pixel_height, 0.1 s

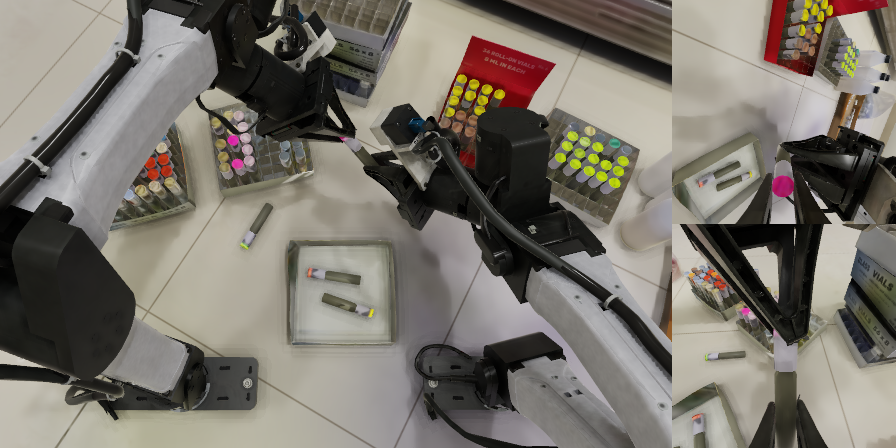R 47 549 258, -74 46 50, 56 -1 83, 13. L 4 510 285, 68 73 -7, 72 -69 -8, 14. Camera 710, -1 95 31, 100 1 0

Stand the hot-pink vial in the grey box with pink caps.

R376166160500500500498 L342131200500500500493
